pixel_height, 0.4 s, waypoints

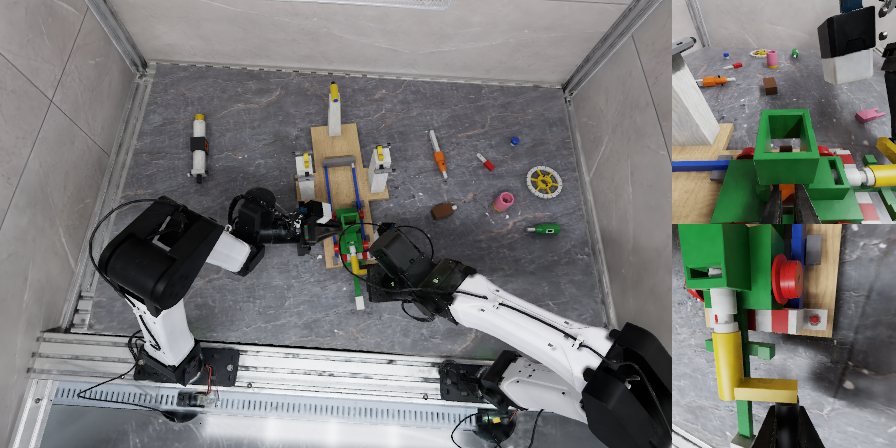R 92 783 155, -35 92 18, 94 33 13, 13. L 17 767 271, 97 22 11, 12 0 -99, 8. Camera 829, 1 94 34, 100 -1 0

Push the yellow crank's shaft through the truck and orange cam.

R373278053502502501487 L339228063500500500492
